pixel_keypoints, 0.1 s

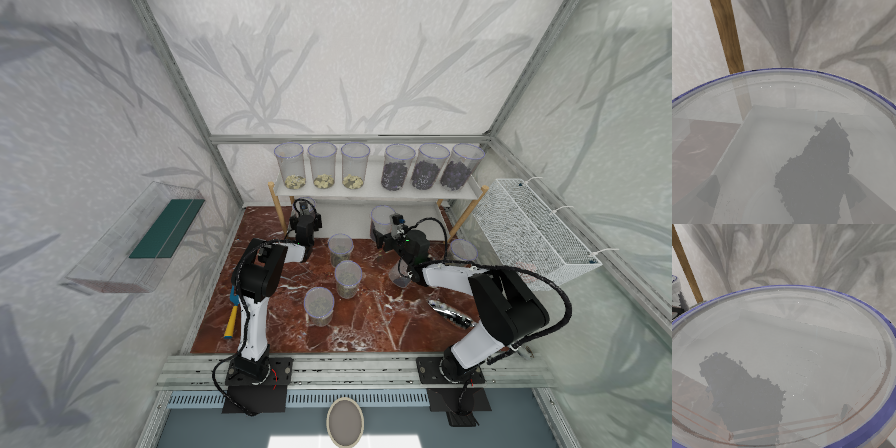R 195 19 818, -37 -56 74, 92 -29 25, 85. L -138 -42 919, -14 -61 78, 99 -11 9, 87. Camera 802, 0 -64 -77

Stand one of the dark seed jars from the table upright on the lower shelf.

R566535499540511505555503492 L471511500477485498462487502
